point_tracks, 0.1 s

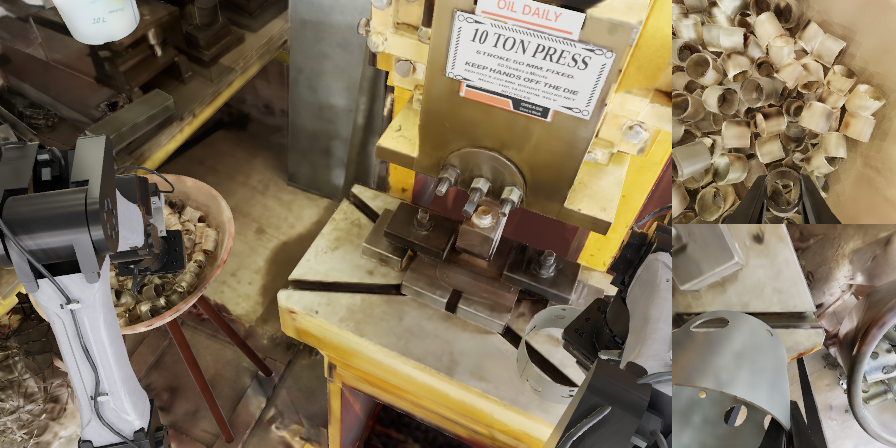R 310 180 685, 11 59 80, 63 58 -52, 4. L -294 59 1004, -4 15 99, 99 -12 6, 26. Camera 757, 0 -66 -76
0: (630.5, 332.1, 0.589)
1: (592.4, 370.7, 0.691)
2: (609.9, 385.0, 0.679)
10: (144.9, 251.0, 0.885)
11: (177.9, 256.9, 1.005)
12: (150.9, 260.1, 1.003)

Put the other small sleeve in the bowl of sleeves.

0: (634.4, 327.8, 0.616)
1: (587.9, 382.4, 0.704)
2: (602.3, 394.5, 0.693)
10: (143.4, 254.6, 0.892)
11: (171.6, 259.4, 1.012)
12: (151.0, 261.7, 1.009)
